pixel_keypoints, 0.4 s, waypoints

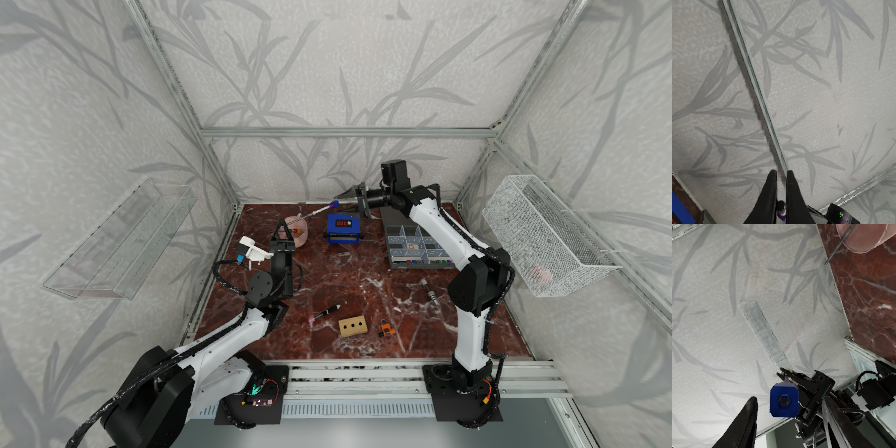R 10 -60 665, -97 14 21, 22 89 40, 43. L -152 -1 600, -8 -94 32, 27 -33 -90, 5. Camera 798, -1 -63 -77

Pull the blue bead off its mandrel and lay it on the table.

R541459502502465515503474489 L446564500447498506446501494
